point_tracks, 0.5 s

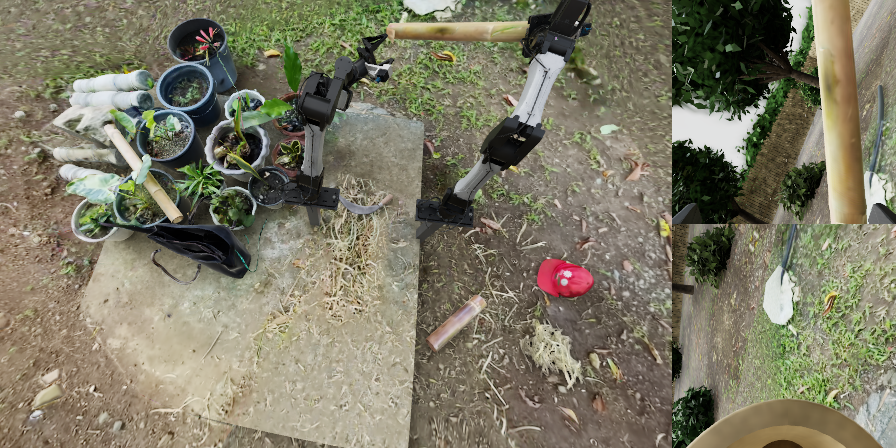R 588 -575 917, 24 -64 73, 16 77 62, 53. L 172 -589 1040, 82 -56 -8, 37 42 83, 90. Camera 1578, 1 -28 -96
0: (543.8, 39.0, 0.830)
1: (536.5, 16.2, 0.895)
2: (530.8, 44.7, 0.940)
10: (357.6, 71.0, 1.050)
11: (390.7, 63.3, 1.085)
12: (383.1, 34.3, 0.994)

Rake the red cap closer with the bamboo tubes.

0: (606.5, 63.9, 0.869)
1: (610.8, 51.8, 0.936)
2: (609.5, 63.4, 0.949)
10: (357.6, 71.2, 1.051)
11: (390.7, 63.3, 1.086)
12: (383.0, 34.6, 0.995)
